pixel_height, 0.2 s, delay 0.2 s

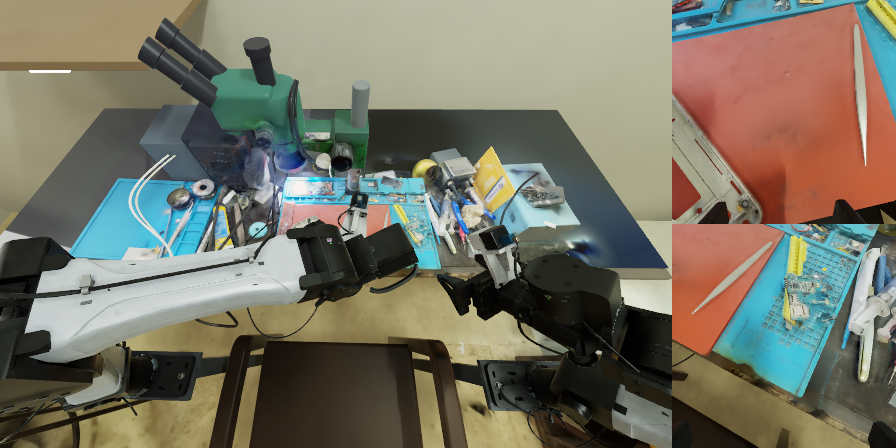R 245 443 140, -32 69 65, 90 1 43, 94. L 28 458 196, 11 81 58, 97 2 -22, 57. Camera 541, -1 87 48, 100 1 0

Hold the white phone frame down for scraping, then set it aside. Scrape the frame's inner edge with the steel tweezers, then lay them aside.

R462269098500500500501 L327256098501497499512
